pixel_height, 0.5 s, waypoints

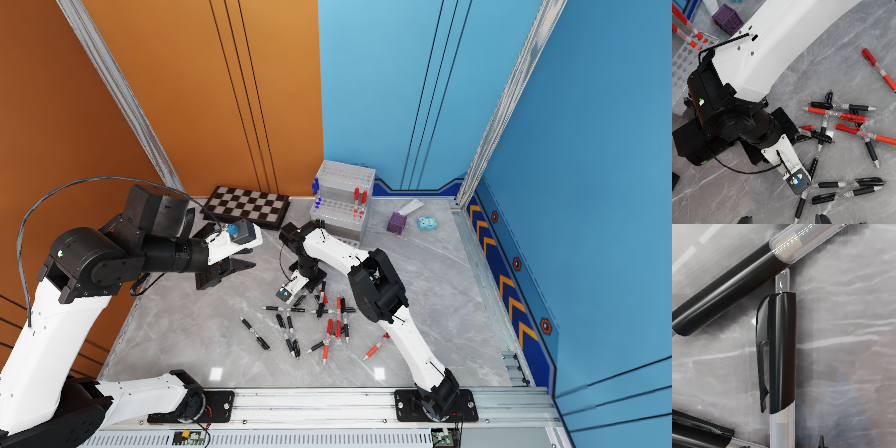R -91 846 450, -9 99 -9, -77 -2 64, 29. L -170 473 314, 63 68 39, 26 29 -92, 28. Camera 878, 0 76 65, 100 0 0

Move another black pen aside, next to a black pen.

R308290020498500499501 L248258404500500500501
